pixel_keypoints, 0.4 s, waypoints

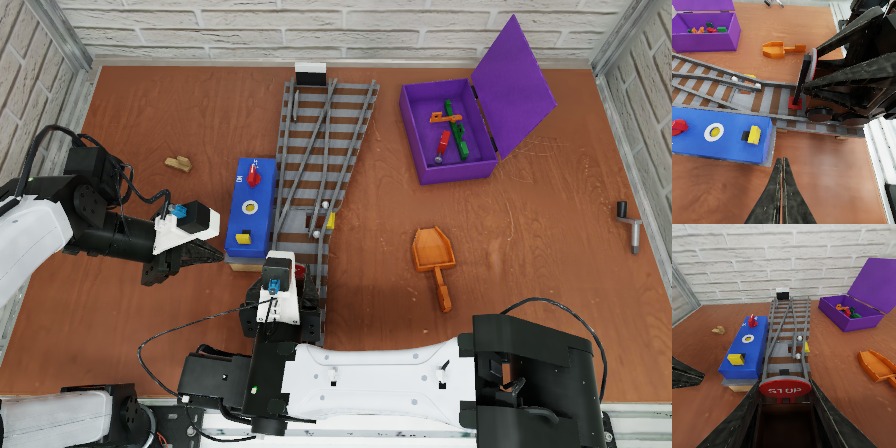R -67 69 615, 5 -73 68, 100 6 -1, 47. L -182 47 640, 76 24 60, 8 89 -45, 0. Camera 716, 0 -44 -90

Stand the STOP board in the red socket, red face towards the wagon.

R442689508425571509483577509 L294521499378557500379538500
